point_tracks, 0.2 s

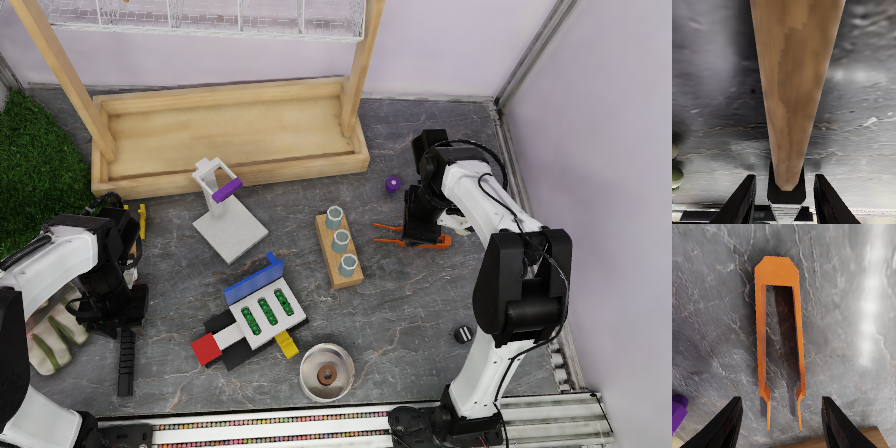R 158 11 924, -12 43 90, -12 89 -44, 58. L -377 192 803, -7 72 69, 98 -7 17, 39. Camera 865, 11 -43 -90
0: (430.3, 201.9, 0.817)
1: (413.4, 212.6, 0.941)
2: (411.5, 246.4, 0.907)
10: (107.3, 289.5, 0.719)
11: (143.6, 328.8, 0.808)
12: (108.9, 332.3, 0.798)

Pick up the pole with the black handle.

0: (430.2, 201.9, 0.817)
1: (413.3, 212.6, 0.942)
2: (411.5, 246.5, 0.907)
10: (107.7, 288.0, 0.721)
11: (144.7, 325.9, 0.811)
12: (110.3, 329.4, 0.802)
